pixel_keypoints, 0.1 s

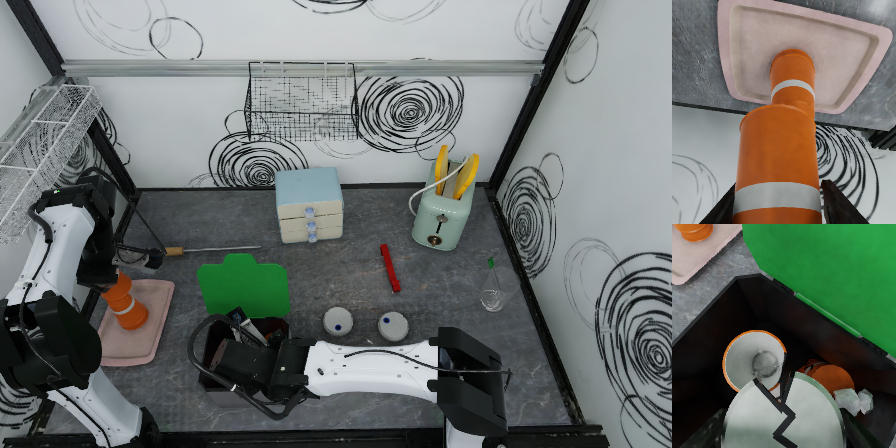R -162 264 770, -38 11 92, 80 -46 39, 74. L -493 110 823, -33 61 72, 18 79 -59, 54. Camera 895, 1 -63 -77

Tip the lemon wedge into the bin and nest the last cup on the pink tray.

R434720503403717506438681499 L264532501267599504272570490
